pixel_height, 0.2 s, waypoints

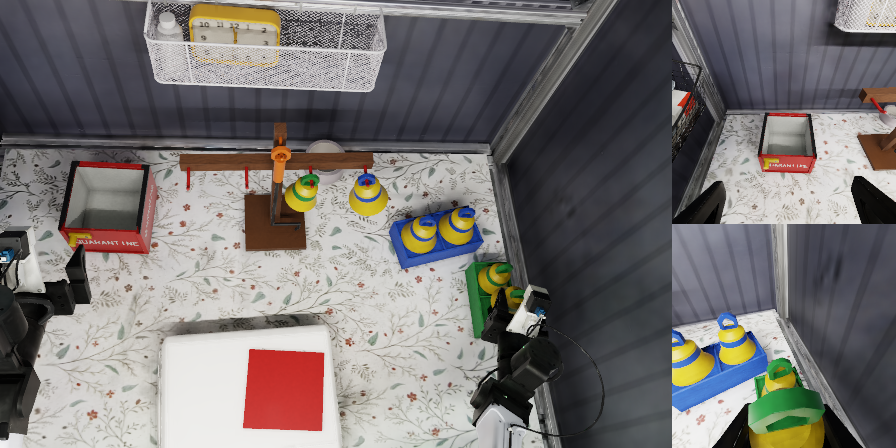R 460 1036 353, 23 26 94, 97 2 -24, 46. L -327 868 337, -5 36 93, 100 0 5, 92. Camera 1205, 11 90 43, 99 -12 0

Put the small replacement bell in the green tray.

R514298161498491499454 L046255337500500500501
